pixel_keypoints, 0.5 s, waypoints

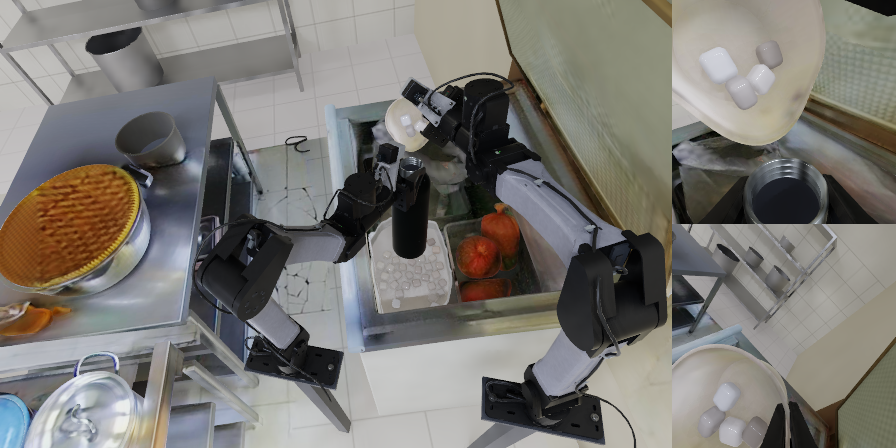R 179 -246 791, -35 -63 69, 55 -74 -39, 4. L 162 -122 870, 66 -64 41, 74 44 -51, 51. Camera 1044, -14 -57 -81

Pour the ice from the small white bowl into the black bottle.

R621388530586343518592333519 L540467500584423506565411494
